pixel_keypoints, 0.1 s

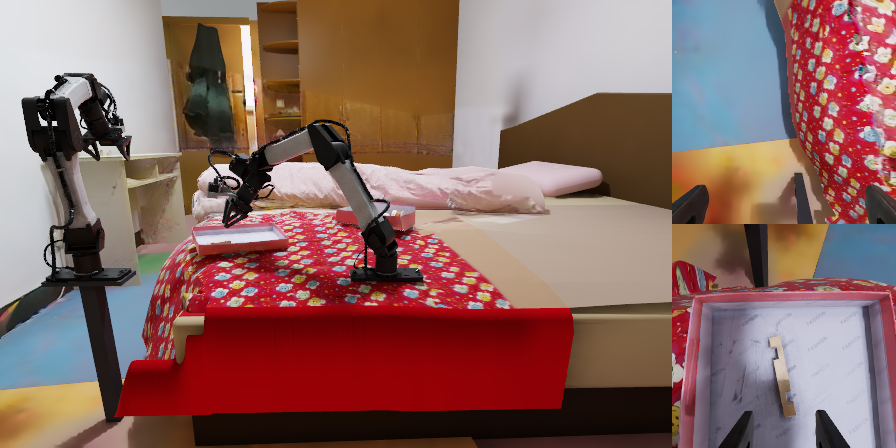R -353 -5 1189, -58 81 3, -41 -32 85, 37. L -731 -219 1206, -1 73 68, 100 1 0, 94. Camera 404, 0 -97 -26

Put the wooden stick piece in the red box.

R407474507388524512386517505 L263350500
